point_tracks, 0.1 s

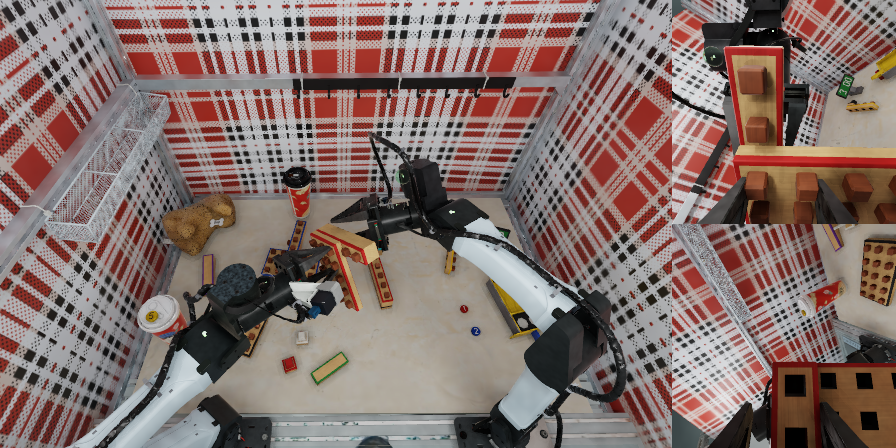R 8 13 694, -96 21 21, 28 87 41, 47. L -15 69 647, 79 -46 41, 29 87 41, 45. Camera 899, -1 -64 -77
0: (398.7, 217.8, 0.669)
1: (335.2, 216.0, 0.680)
2: (344.4, 244.6, 0.708)
10: (273.1, 295.2, 0.597)
11: (333.1, 274.5, 0.660)
12: (322.8, 246.2, 0.633)

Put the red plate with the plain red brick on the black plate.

0: (408.0, 218.2, 0.658)
1: (343.3, 217.3, 0.670)
2: (352.9, 245.8, 0.698)
10: (272.4, 295.5, 0.596)
11: (331.5, 271.4, 0.655)
12: (323.3, 249.2, 0.634)
